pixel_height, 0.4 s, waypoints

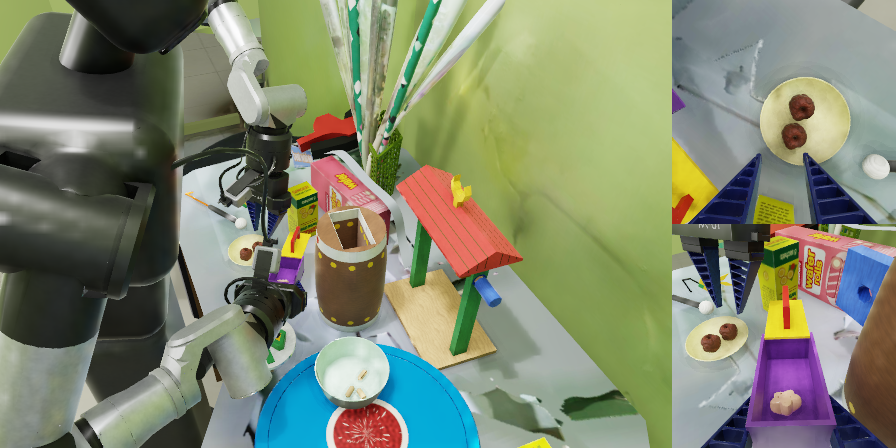R -101 770 695, 15 40 90, 99 1 -16, 52. L -158 775 847, -17 96 -24, -80 1 60, 37. Camera 851, 0 67 75, 100 0 0

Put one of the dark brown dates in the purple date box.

R284281081500500500459 L260231066503505499500
